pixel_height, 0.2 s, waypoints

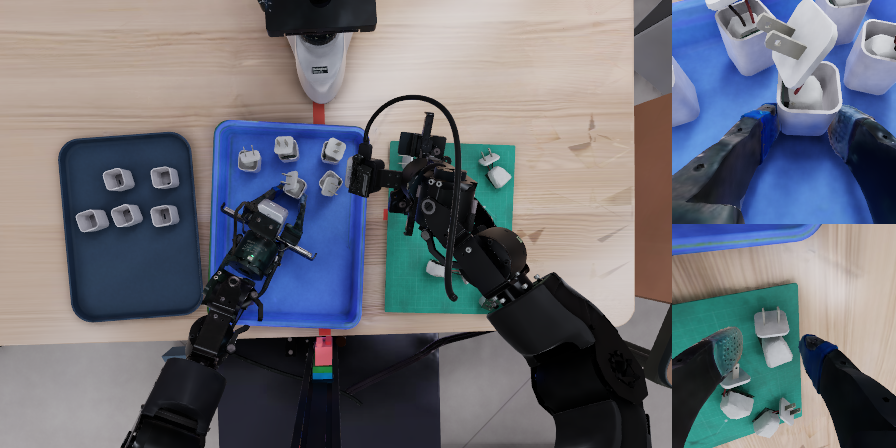R 115 647 74, -6 95 31, 11 -30 95, 41. L -60 706 34, 43 45 78, 88 -1 -48, 31. Camera 724, 2 100 -3, 100 -2 0

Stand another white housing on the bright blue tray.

R404163079501501501501 L294193018500501500469
